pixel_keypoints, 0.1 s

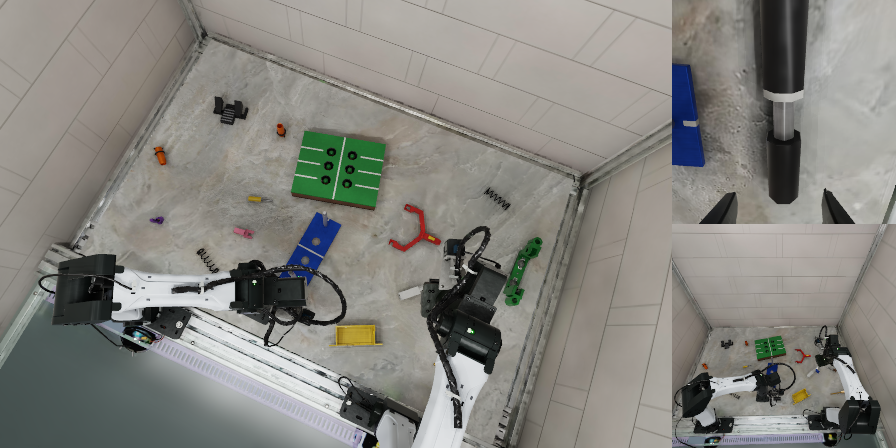R 212 130 823, 3 -16 99, -100 -7 2, 29. L -156 177 946, 2 24 97, -42 88 -21, 46. Camera 1012, 0 -26 -97

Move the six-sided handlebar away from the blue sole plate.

R618627500616596500589594500 L427608526431635522444593524
